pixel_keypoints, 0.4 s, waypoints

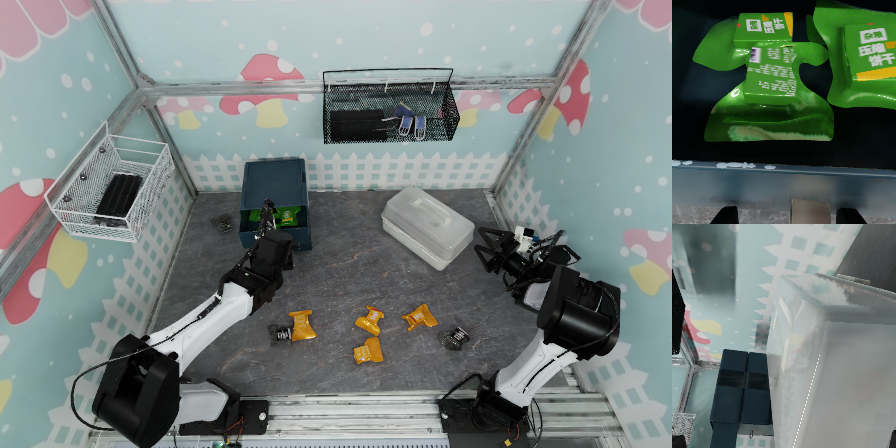R 414 46 912, -58 -57 58, 21 58 79, 90. L -171 60 861, -15 -32 94, 99 -10 13, 45. Camera 883, 0 -63 -78

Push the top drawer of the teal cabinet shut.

R682565501647507497641540504 L436519549450494540430495545
